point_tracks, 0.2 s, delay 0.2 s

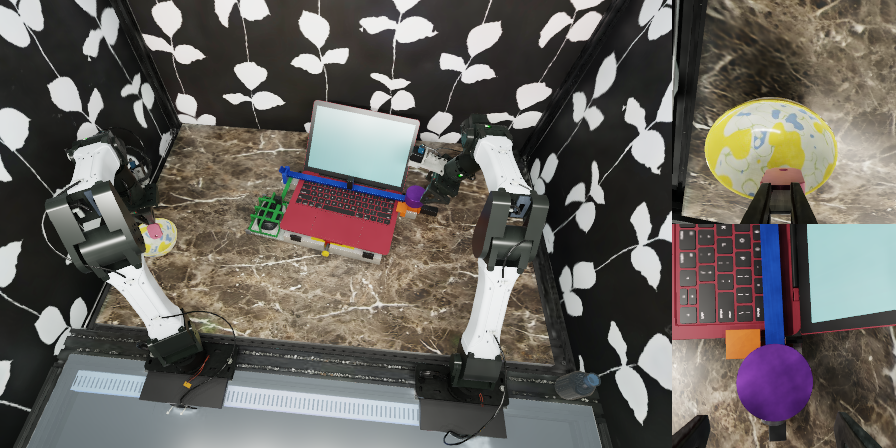R 245 -93 999, -46 34 82, 34 -79 51, 76. L -471 -13 947, 1 55 83, 96 -23 14, 11. Camera 909, 2 -54 -84
0: (460.7, 168.0, 0.900)
1: (423.9, 202.5, 0.975)
2: (431.6, 175.9, 1.024)
10: (126.8, 188.9, 0.847)
11: (155.7, 217.6, 0.949)
12: (143.0, 220.4, 0.944)

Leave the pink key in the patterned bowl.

0: (460.7, 168.0, 0.900)
1: (423.9, 202.5, 0.975)
2: (431.7, 175.9, 1.024)
10: (123.4, 189.1, 0.839)
11: (149.4, 218.1, 0.941)
12: (141.0, 219.7, 0.938)
